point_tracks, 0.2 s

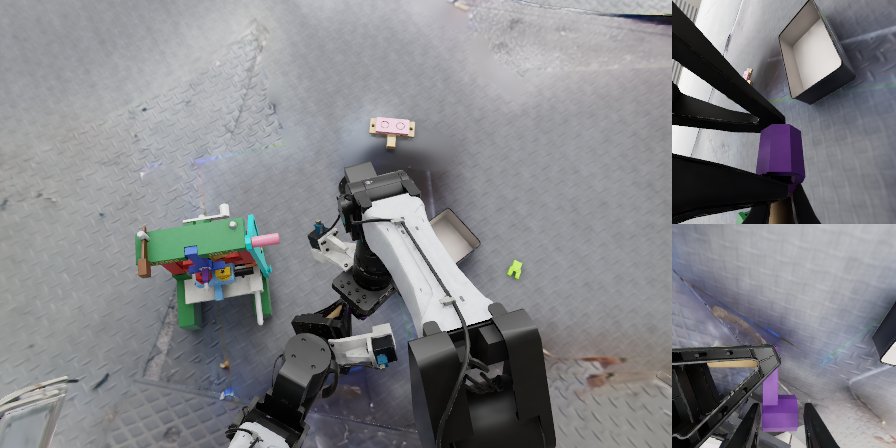R 45 126 710, -6 63 77, 70 -53 49, 33. L 12 135 738, 40 -54 74, 28 84 46, 14. Camera 875, 0 -36 -93
0: (375.4, 260.9, 0.618)
1: (353.8, 316.0, 0.697)
2: (376.5, 295.1, 0.723)
10: (310.7, 365.5, 0.648)
11: (346.1, 316.0, 0.746)
12: (340.4, 299.9, 0.730)

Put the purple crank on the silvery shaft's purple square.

0: (378.2, 249.5, 0.597)
1: (355.7, 307.6, 0.677)
2: (378.9, 286.7, 0.702)
10: (310.7, 365.5, 0.648)
11: (345.0, 312.7, 0.742)
12: (341.6, 303.3, 0.733)
